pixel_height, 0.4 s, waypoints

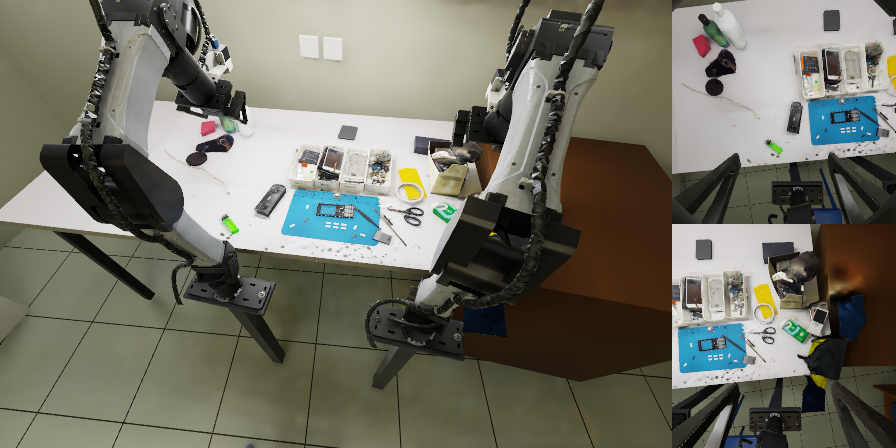R 283 343 452, 10 88 46, 98 1 -22, 93. L -252 344 572, 9 88 46, 97 2 -23, 93. Camera 654, 0 79 61, 100 0 0

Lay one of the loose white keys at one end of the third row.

L237128281494519503441
